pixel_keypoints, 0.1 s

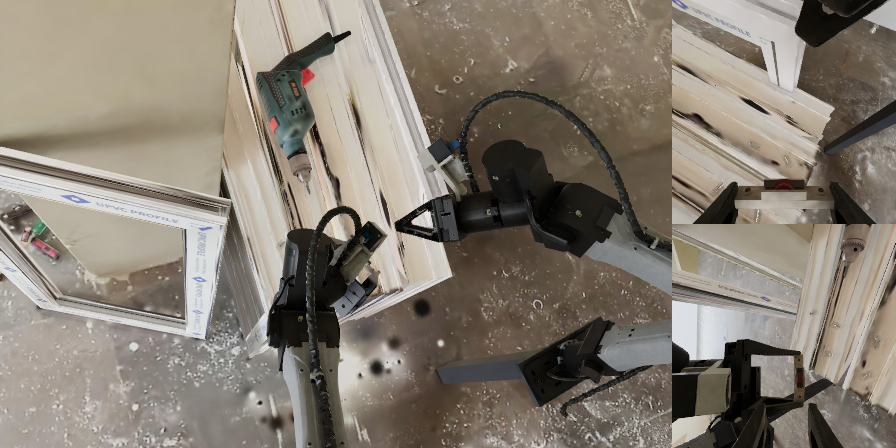R 106 0 877, -89 15 44, 42 -12 90, 30. L 37 60 929, 51 -28 81, 69 69 -20, 63. Camera 1622, 22 -28 -94

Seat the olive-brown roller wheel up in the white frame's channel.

R640487508558510510567504505 L486594478548576473517523470
